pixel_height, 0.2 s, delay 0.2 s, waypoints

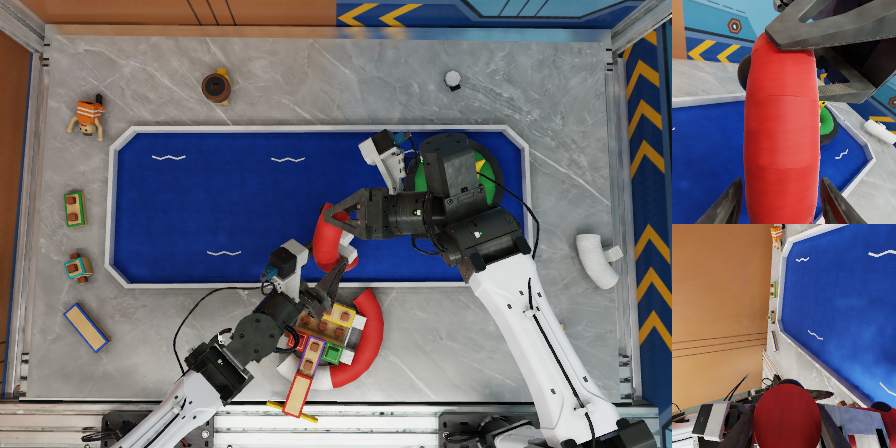R 9 653 76, -88 47 3, 47 88 10, 41. L -9 715 19, 63 26 73, 76 -37 -53, 57. Camera 860, 1 100 10, 100 -1 0

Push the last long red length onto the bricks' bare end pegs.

R339214209501500501459 L328255144501500499501
